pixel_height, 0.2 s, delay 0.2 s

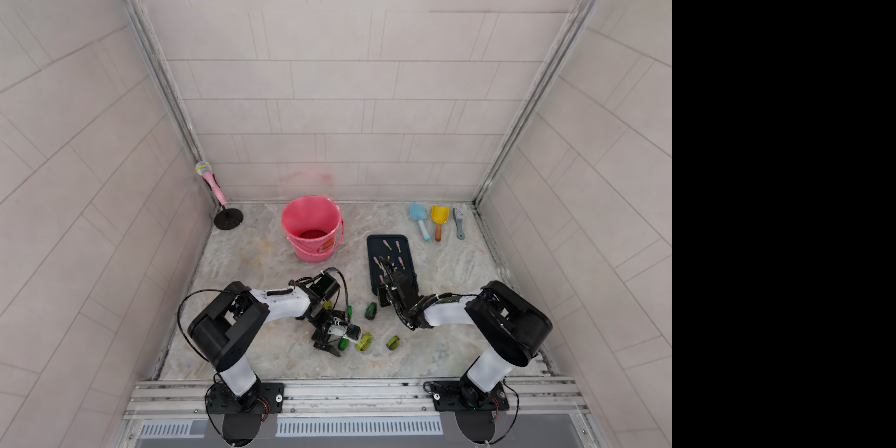R 174 871 458, -19 66 73, -97 0 -26, 22. L 25 871 268, 56 77 -31, 46 2 89, 77. Camera 892, 0 76 65, 100 0 0

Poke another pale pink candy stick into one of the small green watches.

R385285021500500500481 L343342021500500500480
